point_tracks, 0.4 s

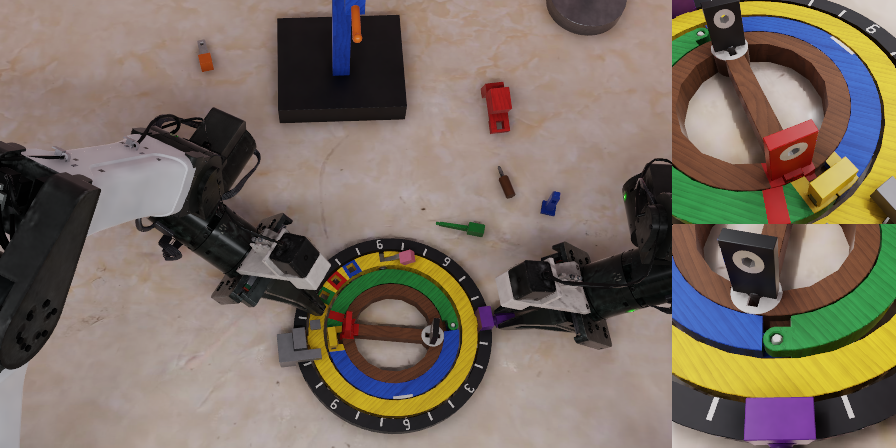R 186 98 857, -77 33 55, -12 -92 38, 13. L -26 83 849, 75 59 29, -50 80 -34, 0. Camera 845, 0 -39 -92
0: (620.4, 283.9, 0.791)
1: (514.8, 331.8, 0.850)
2: (508.5, 301.8, 0.863)
10: (220.3, 236.3, 0.814)
11: (306.0, 311.3, 0.845)
12: (315.7, 295.5, 0.852)

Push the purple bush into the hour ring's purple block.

0: (610.7, 284.1, 0.789)
1: (503.6, 326.0, 0.849)
2: (499.8, 307.9, 0.857)
10: (223.4, 240.1, 0.821)
11: (305.5, 314.9, 0.858)
12: (315.1, 299.3, 0.865)
